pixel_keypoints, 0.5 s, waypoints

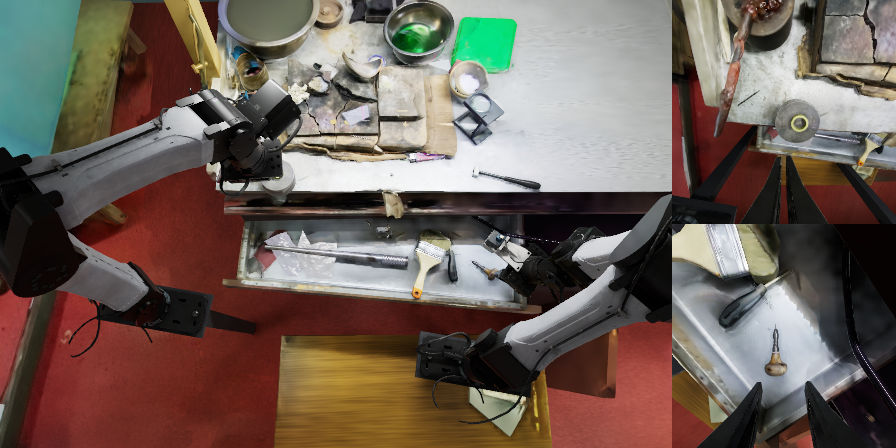R 395 103 927, -22 7 97, 63 -75 19, 45. L -144 -101 750, -2 8 100, 100 -8 2, 7. Camera 792, 0 -30 -95

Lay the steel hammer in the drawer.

R718555406669576415682544418 L411391520425409519409417514
